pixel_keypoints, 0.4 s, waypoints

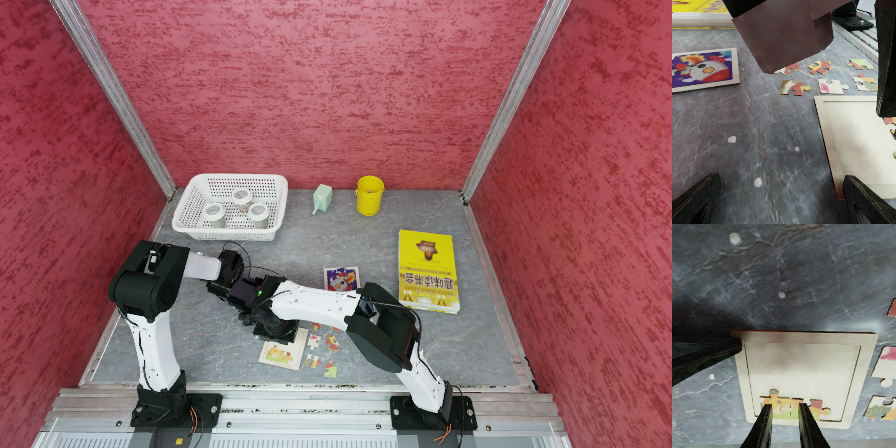R -149 298 815, -6 61 79, 98 18 -7, 18. L -176 243 898, 89 41 19, -21 75 -62, 93. Camera 866, 1 -63 -78

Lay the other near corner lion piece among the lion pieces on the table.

R433649516434672513445676512 L401603504432657508446599510
